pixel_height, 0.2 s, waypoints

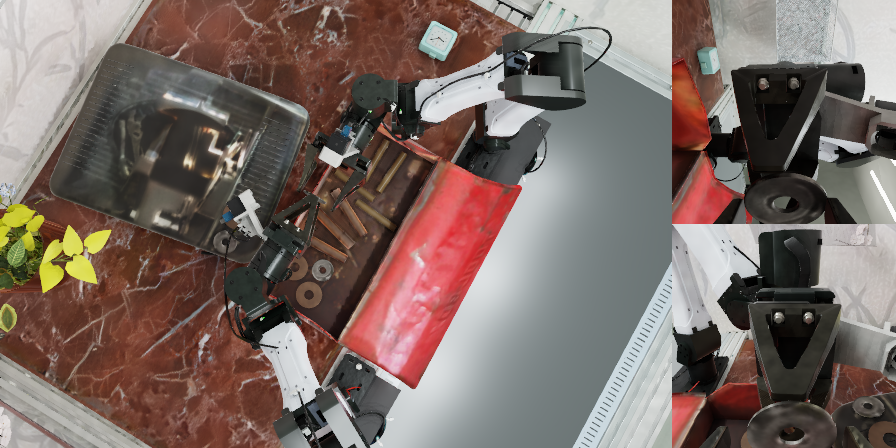R -32 1071 170, -51 2 -86, -86 3 51, 62. L -44 1065 154, 56 0 83, -1 -100 1, 43. Camera 1292, 0 99 11, 100 0 0

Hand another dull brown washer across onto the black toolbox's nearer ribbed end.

R318194229500500503499 L311203227500500500488
